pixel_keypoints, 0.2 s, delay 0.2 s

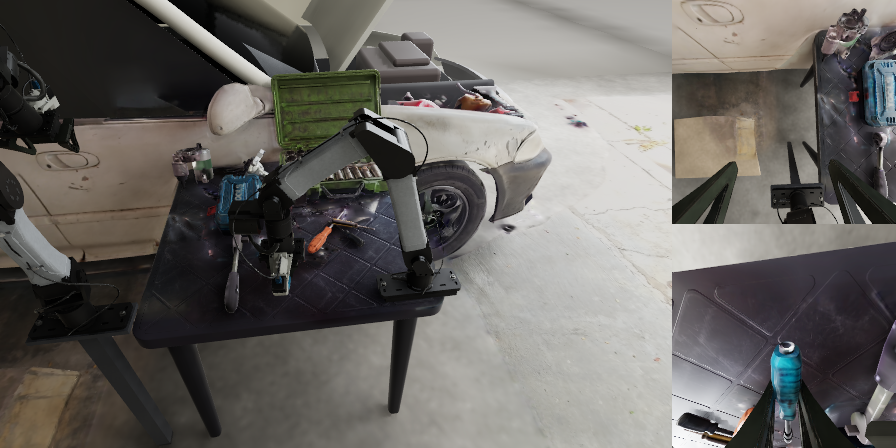R -122 121 922, 1 75 66, -100 4 -2, 23. L -649 -173 871, -5 42 90, 99 -8 9, 92. Camera 730, 0 -77 -64

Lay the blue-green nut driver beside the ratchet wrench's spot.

R445534499454587497445588496 L183335500246386500195390500
